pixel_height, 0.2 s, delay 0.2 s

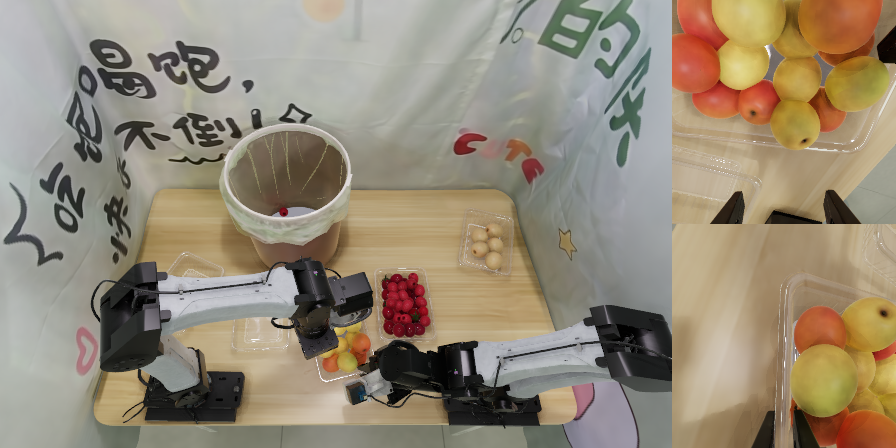R 69 861 190, -62 76 20, -25 -44 86, 13. L -37 794 236, -3 100 -2, 39 -1 -92, 51. Camera 898, 1 84 54, 100 -1 0

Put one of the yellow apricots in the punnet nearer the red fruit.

R364371036500500500497 L324341108502499498501
